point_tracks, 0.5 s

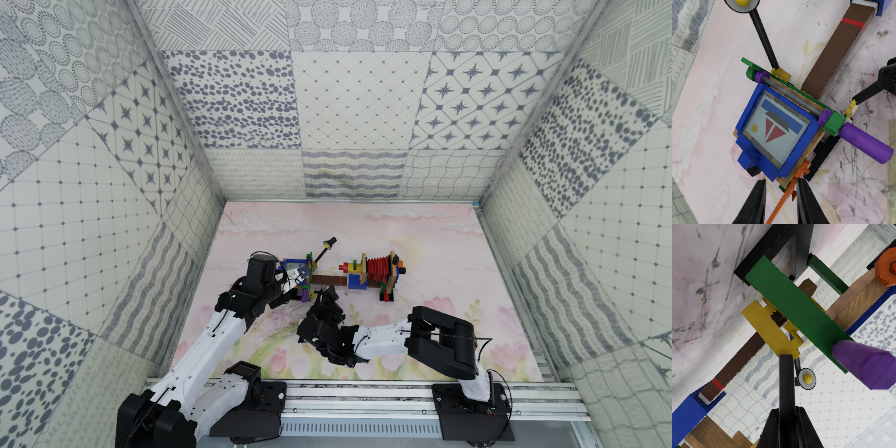R -41 222 857, -15 -55 82, -69 -54 -49, 10. L -154 173 827, 22 -2 98, 46 88 -9, 22. Camera 906, 0 -62 -78
0: (327.9, 327.2, 0.758)
1: (326.3, 296.4, 0.865)
2: (319.6, 292.5, 0.850)
10: (267.1, 291.2, 0.710)
11: (288.6, 287.3, 0.825)
12: (282.4, 274.7, 0.829)

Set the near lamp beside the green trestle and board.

0: (325.8, 327.0, 0.760)
1: (323.5, 295.6, 0.864)
2: (318.9, 293.0, 0.854)
10: (267.0, 291.3, 0.710)
11: (288.5, 287.3, 0.825)
12: (282.4, 274.7, 0.828)
